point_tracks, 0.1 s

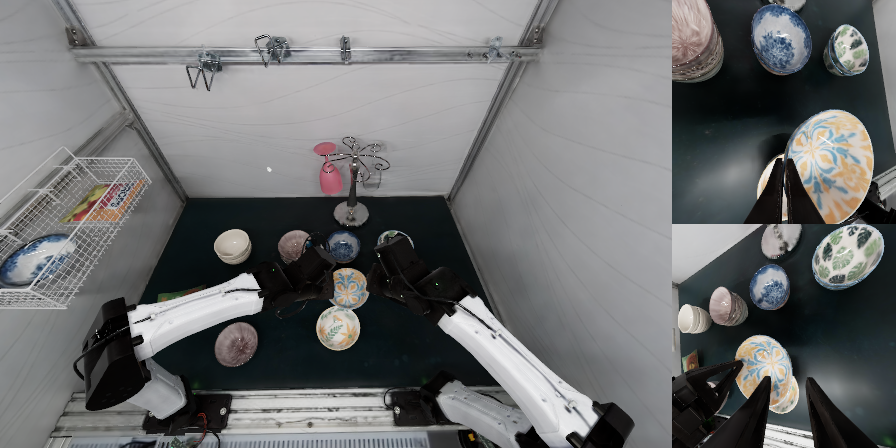R 103 143 657, -23 12 96, 92 34 18, 39. L -26 168 710, 36 19 91, 93 -12 -34, 5. Camera 798, 0 -64 -76
0: (398.7, 285.4, 0.541)
1: (366.2, 276.8, 0.651)
2: (386.9, 283.7, 0.662)
10: (306.0, 286.6, 0.600)
11: (330.6, 284.9, 0.706)
12: (322.2, 285.3, 0.714)

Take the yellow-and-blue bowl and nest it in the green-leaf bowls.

0: (398.6, 285.5, 0.541)
1: (366.0, 276.9, 0.651)
2: (387.1, 283.9, 0.662)
10: (305.8, 287.0, 0.602)
11: (329.5, 285.5, 0.708)
12: (322.8, 285.8, 0.715)
